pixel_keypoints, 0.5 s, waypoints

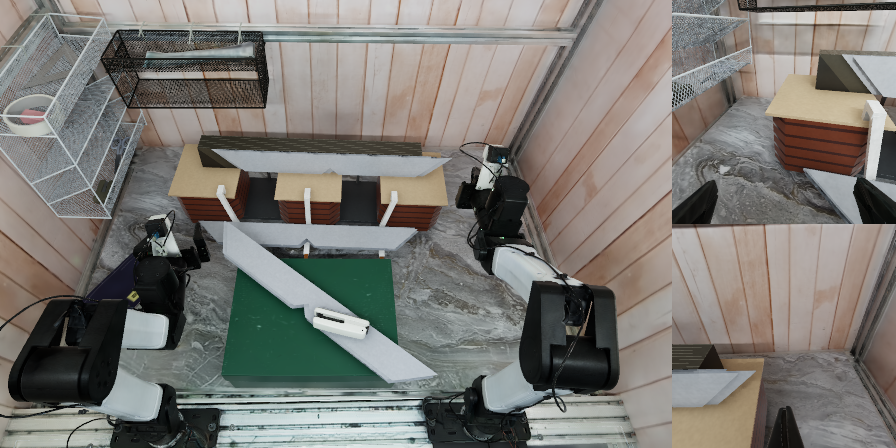R 309 -115 902, 2 -70 72, 100 4 1, 0. L -355 17 898, -18 -75 64, 98 -14 11, 91. Camera 898, 1 -56 -83

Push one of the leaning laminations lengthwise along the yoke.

R640435556622403568631404568
